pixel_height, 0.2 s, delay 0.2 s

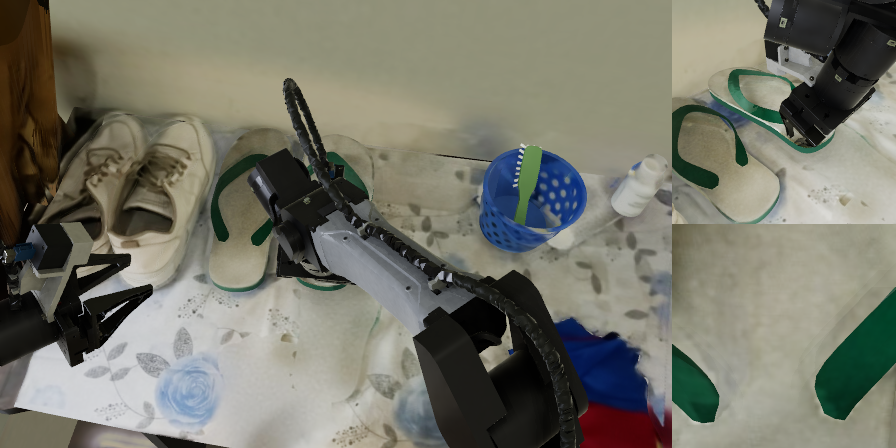R -11 760 400, 6 94 34, 99 -2 -12, 75. L -215 602 299, 76 27 58, 61 -2 -79, 44. Camera 799, 0 85 52, 100 0 0

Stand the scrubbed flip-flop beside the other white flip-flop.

R328263040500500500459 L128276202501499500501
